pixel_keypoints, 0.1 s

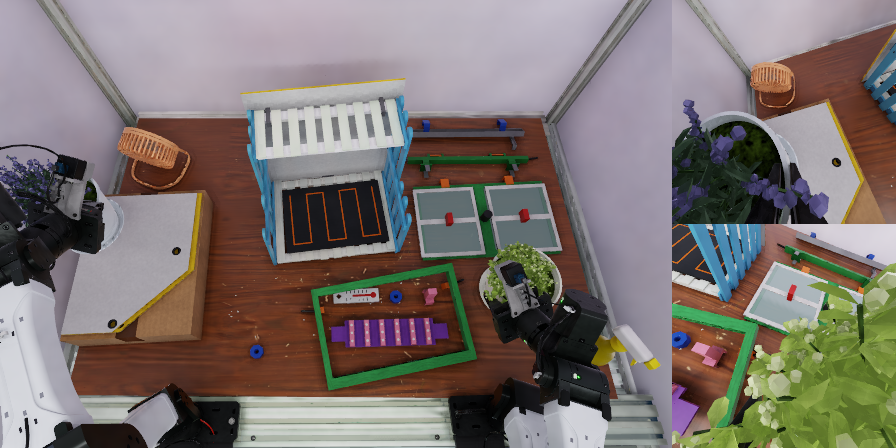R 317 134 782, -20 -40 90, 91 -41 2, 43. L -415 -28 691, 1 -41 91, 96 26 11, 9. Camera 875, -1 -42 -91

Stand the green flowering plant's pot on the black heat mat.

R701660502648609502680589499 L215521500266478500255473501
